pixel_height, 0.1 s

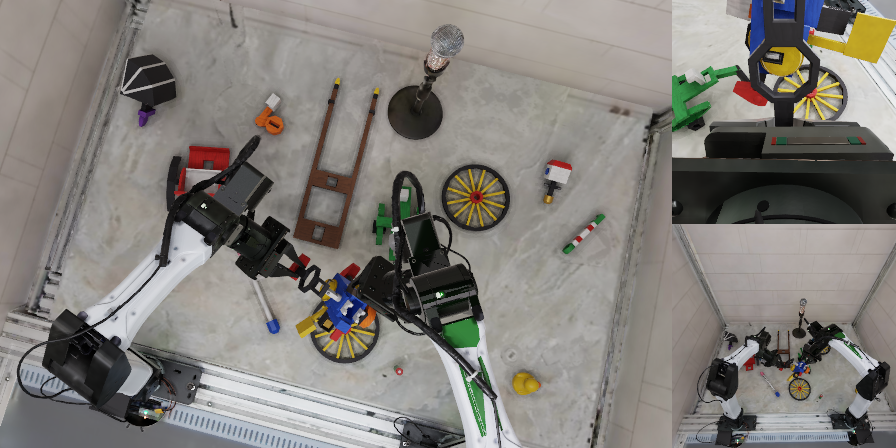R 42 910 8, -53 84 -5, -75 -45 49, 32. L -70 978 51, 64 66 -40, -56 4 -83, 15. Camera 1139, 0 99 13, 100 0 0

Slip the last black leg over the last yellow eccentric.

R361293229500500500487 L297266159502500500485
